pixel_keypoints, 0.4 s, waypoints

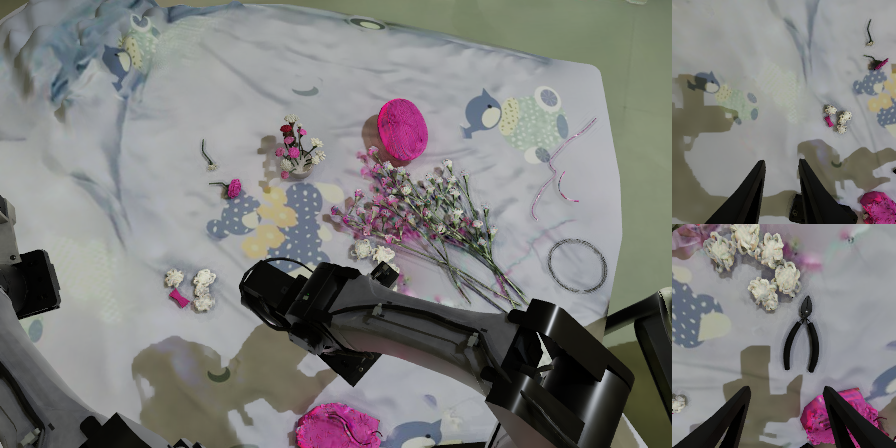R 5 163 830, 10 27 96, 74 62 -25, 78. L -371 81 720, -11 10 99, 95 -29 14, 36. Camera 886, 0 -43 -90

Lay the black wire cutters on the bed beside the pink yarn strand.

R504666501494641502543707498 L157600500227587500177610500
